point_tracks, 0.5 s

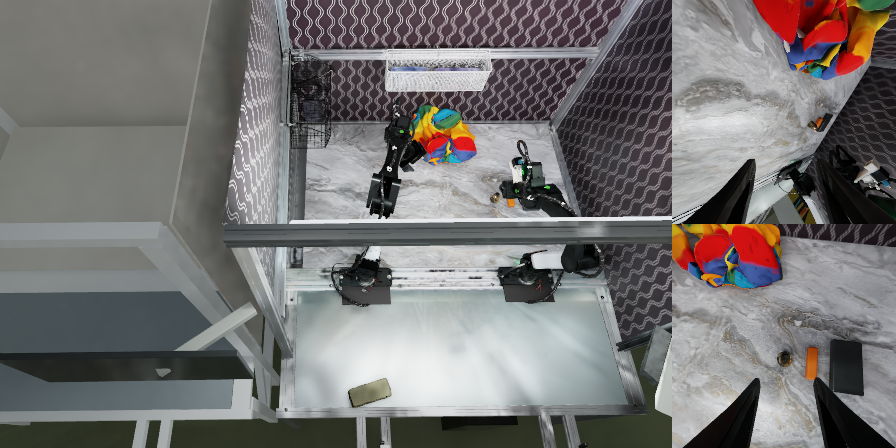R 662 -142 1698, -10 -18 98, 99 -13 7, 56. L 320 -236 1717, 59 30 75, 73 -61 -32, 62. Camera 1592, 0 -46 -89
0: (524.9, 190.0, 1.580)
1: (499.3, 188.1, 1.695)
2: (518.4, 185.6, 1.700)
10: (404.0, 149.7, 1.627)
11: (427.0, 156.1, 1.704)
12: (410.4, 169.8, 1.730)

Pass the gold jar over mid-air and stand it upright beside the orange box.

0: (527.3, 189.8, 1.564)
1: (501.4, 189.3, 1.680)
2: (520.8, 186.7, 1.685)
10: (404.0, 149.8, 1.627)
11: (427.1, 156.0, 1.704)
12: (410.3, 169.9, 1.730)
